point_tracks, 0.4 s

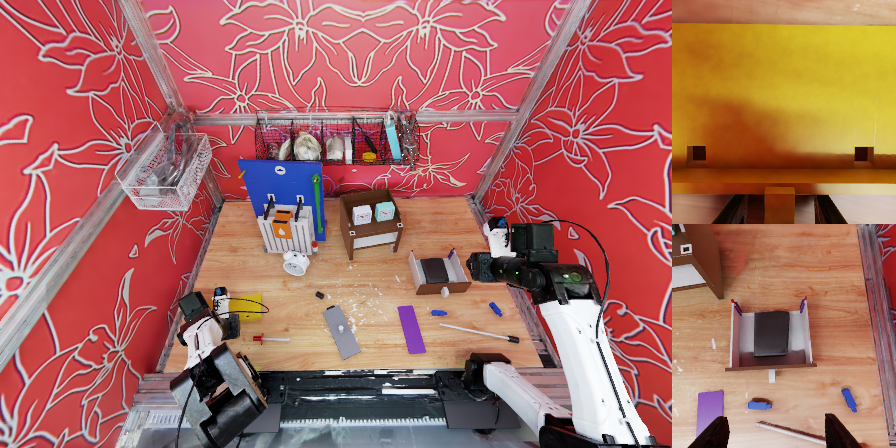R 374 101 697, 0 3 100, 100 -1 0, 59. L -331 322 846, -5 33 94, 99 -13 10, 40. Camera 862, -1 -66 -75
0: (511.9, 270.0, 0.577)
1: (466.1, 263.6, 0.697)
2: (497.0, 263.2, 0.697)
10: (215.8, 328.7, 0.733)
11: (239.7, 325.7, 0.849)
12: (220.0, 328.9, 0.843)

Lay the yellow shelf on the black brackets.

0: (511.9, 270.0, 0.577)
1: (466.1, 263.7, 0.697)
2: (497.0, 263.2, 0.697)
10: (215.8, 328.7, 0.733)
11: (233.2, 326.7, 0.847)
12: (226.7, 327.8, 0.845)
